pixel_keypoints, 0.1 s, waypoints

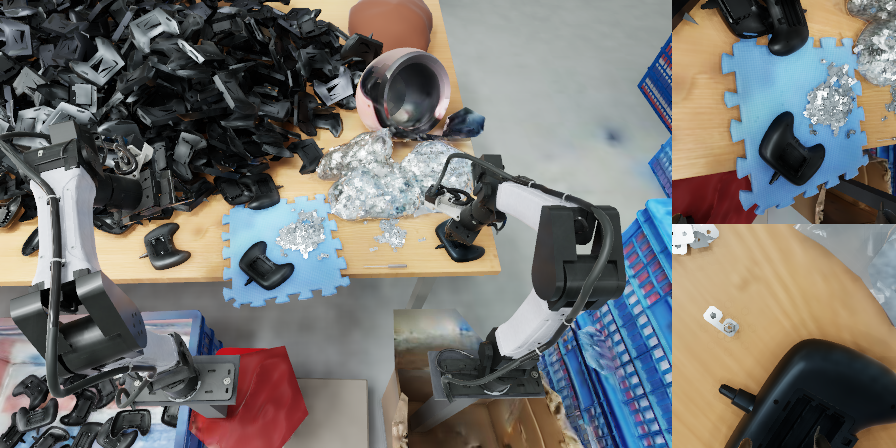R 281 20 991, -20 33 92, 58 -72 38, 25. L -318 -41 795, 44 9 89, 87 -29 -40, 84. Camera 886, 1 -55 -84

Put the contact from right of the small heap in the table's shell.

R635473502606511500610491499 L280455501355457503319480499
